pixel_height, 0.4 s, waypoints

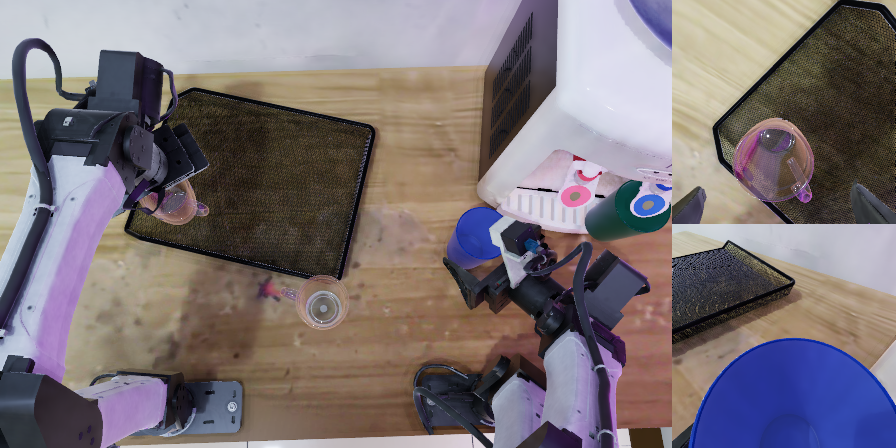R 199 741 188, -59 38 72, 78 1 63, 91. L -244 671 265, -16 95 26, 85 0 53, 91. Camera 808, 0 96 28, 100 0 0

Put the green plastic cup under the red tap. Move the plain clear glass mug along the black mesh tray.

R493256079490502490501 L157178135499500500501
